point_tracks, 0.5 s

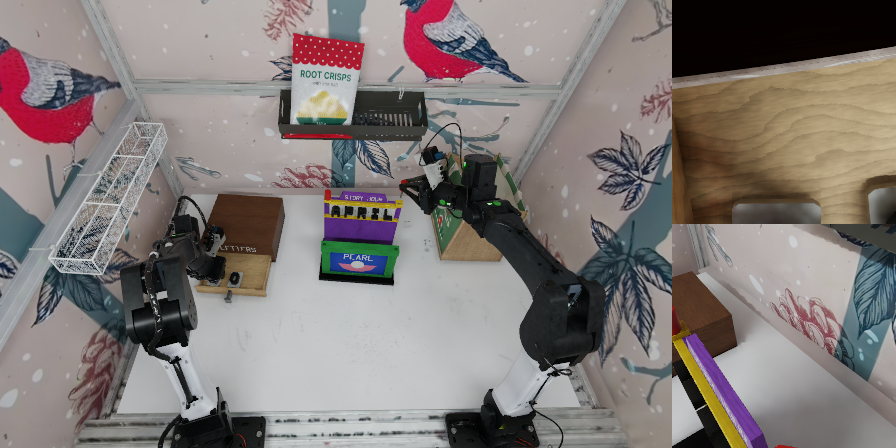R 177 -97 877, -74 -27 62, 64 -58 50, 17. L -350 144 1015, 5 39 92, 98 15 -11, 36. Camera 919, 2 -63 -78
0: (451.2, 196.1, 0.803)
1: (402.3, 189.4, 0.868)
2: (410.1, 181.6, 0.886)
10: (198.9, 261.6, 0.904)
11: (224.9, 275.1, 1.012)
12: (206.6, 271.8, 1.018)

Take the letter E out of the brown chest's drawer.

0: (466.1, 205.5, 0.788)
1: (417.2, 197.7, 0.860)
2: (421.4, 193.5, 0.870)
10: (199.0, 261.6, 0.904)
11: (219.0, 274.0, 1.014)
12: (212.5, 272.9, 1.016)
